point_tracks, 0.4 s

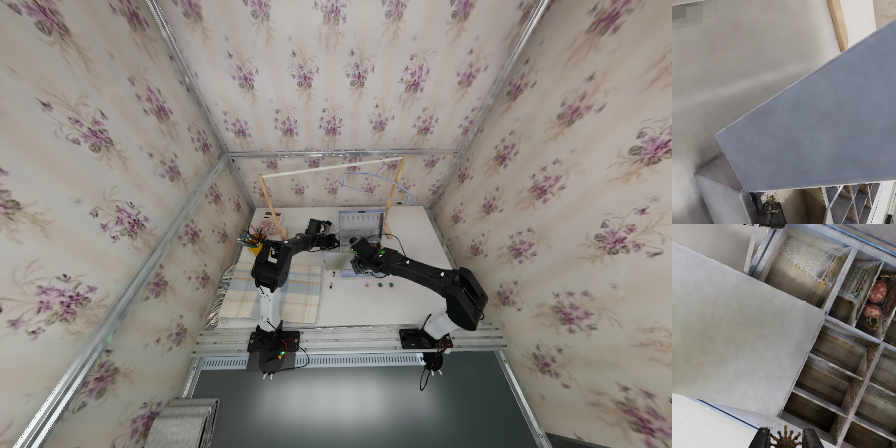R 98 178 863, -23 21 95, 88 -37 29, 17. L 18 106 978, 78 19 60, 62 -29 -73, 0. Camera 886, 0 -64 -77
0: (367.4, 262.5, 0.748)
1: (353.8, 264.5, 0.857)
2: (360.7, 261.0, 0.868)
10: (320.3, 241.3, 0.906)
11: (340.7, 244.0, 0.971)
12: (338.2, 244.8, 0.985)

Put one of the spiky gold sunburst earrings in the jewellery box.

0: (362.7, 247.1, 0.804)
1: (353.4, 247.7, 0.920)
2: (359.5, 246.6, 0.924)
10: (320.4, 242.4, 0.911)
11: (340.3, 245.6, 0.977)
12: (337.8, 246.4, 0.991)
